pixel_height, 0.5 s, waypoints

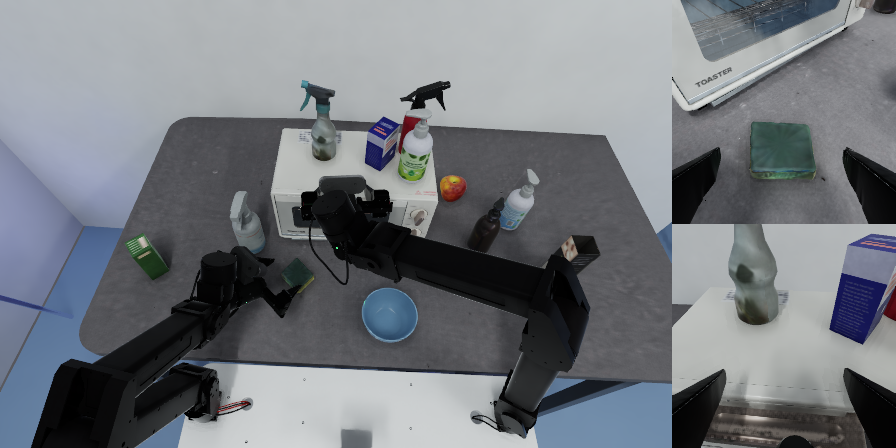R 21 612 502, -4 34 94, 100 0 4, 87. L -115 779 392, 61 53 59, 70 -1 -72, 90. Camera 845, 0 83 56, 100 -1 0

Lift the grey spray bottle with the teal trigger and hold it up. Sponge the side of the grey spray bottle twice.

R329172241513504500501 L283274067504503498501
